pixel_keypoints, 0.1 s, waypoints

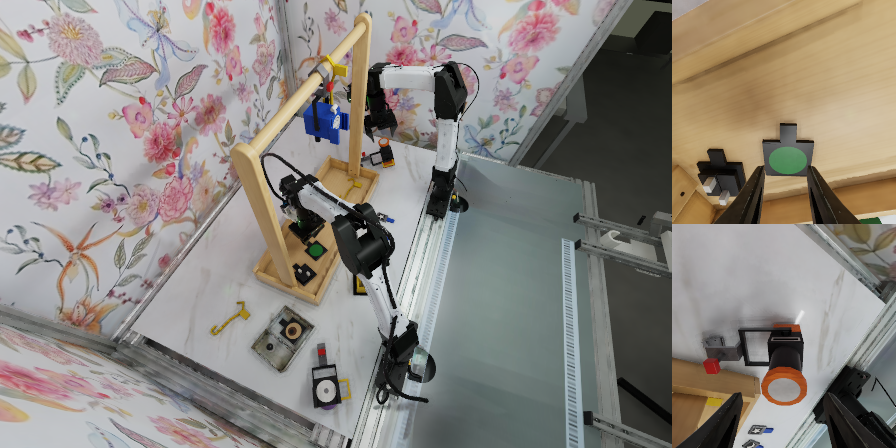R 179 -339 1113, 26 50 83, 96 -23 -17, 69. L -89 46 958, -2 57 82, 69 -59 42, 38. Camera 883, -1 -56 -83

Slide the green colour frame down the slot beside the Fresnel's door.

R542331500534375501558363499 L470491504478515501468529507
